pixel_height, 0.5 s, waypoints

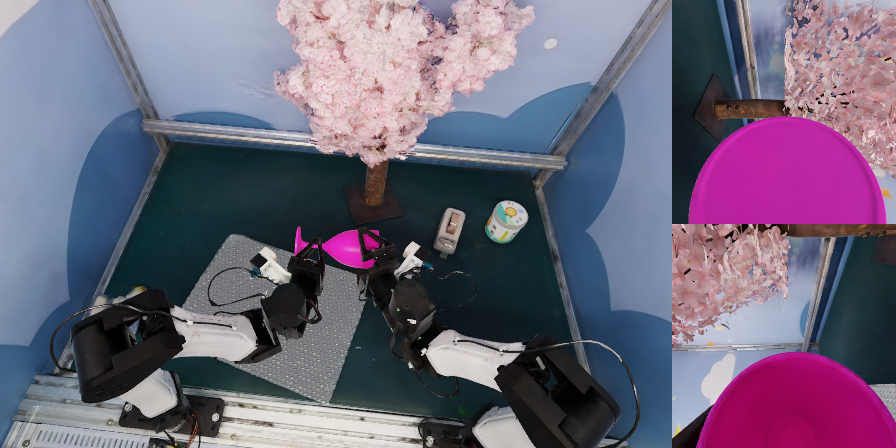R 74 697 415, -40 2 92, 0 100 -2, 94. L -20 701 417, 25 1 97, 0 -100 1, 8. Camera 896, 2 83 56, 100 -3 0

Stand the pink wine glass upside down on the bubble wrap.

R380274193498500493501 L315245198502501505492
